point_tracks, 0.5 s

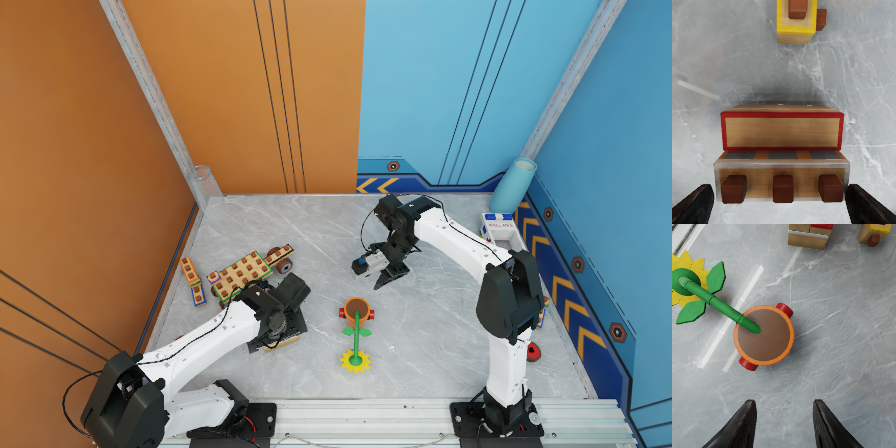R 97 147 835, -42 73 53, -51 -68 53, 41. L -149 274 811, -9 45 89, 93 -29 23, 94. Camera 871, -1 -65 -76
0: (397.0, 248.4, 0.771)
1: (379.6, 289.1, 0.819)
2: (366.3, 271.1, 0.851)
10: (273.0, 323.9, 0.704)
11: (298.6, 323.9, 0.824)
12: (255.2, 340.3, 0.797)

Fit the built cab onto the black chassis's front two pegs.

0: (396.9, 248.4, 0.771)
1: (379.6, 289.2, 0.819)
2: (366.3, 271.2, 0.851)
10: (272.9, 321.6, 0.699)
11: (287.9, 325.6, 0.813)
12: (266.4, 333.8, 0.800)
